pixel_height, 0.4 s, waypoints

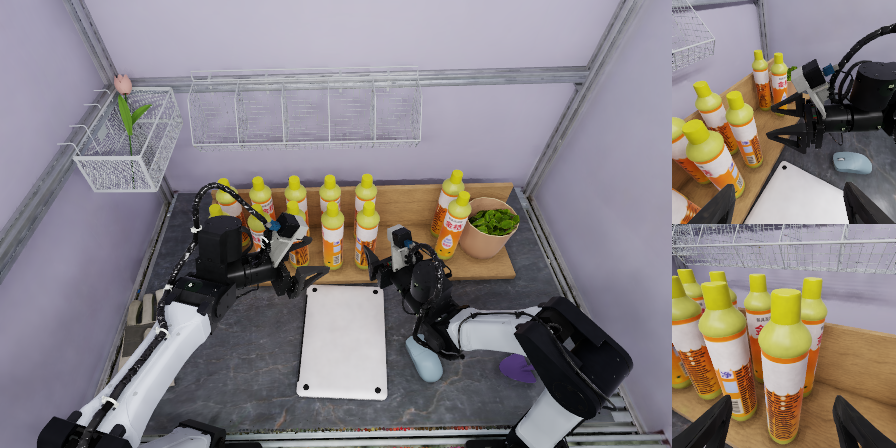R 100 706 521, -42 8 90, 91 0 42, 73. L -43 607 421, 86 29 43, 45 -1 -89, 76. Camera 898, 0 77 64, 100 0 0

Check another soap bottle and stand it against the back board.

R382248179496500497501 L315256291500500500501
